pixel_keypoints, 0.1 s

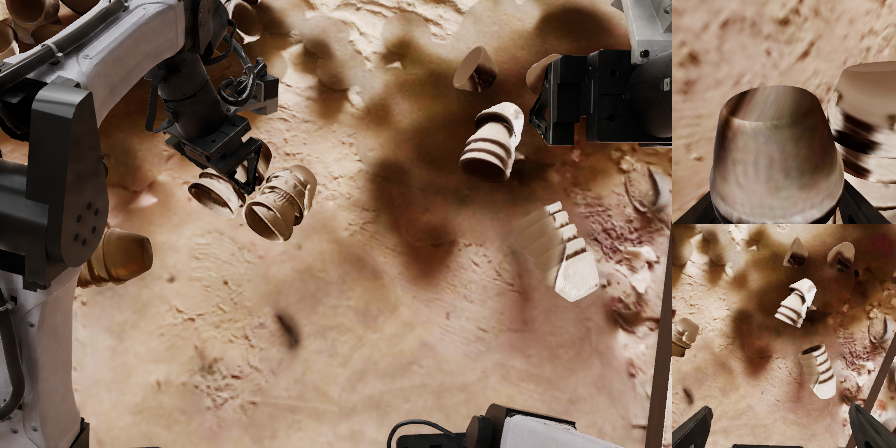R 221 -94 474, -10 -6 99, 100 -2 10, 92. L -140 -63 714, 20 63 75, 75 39 -53, 72. Camera 681, 7 -40 -91

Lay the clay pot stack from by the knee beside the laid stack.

R854300500 L353322496417453491365412501
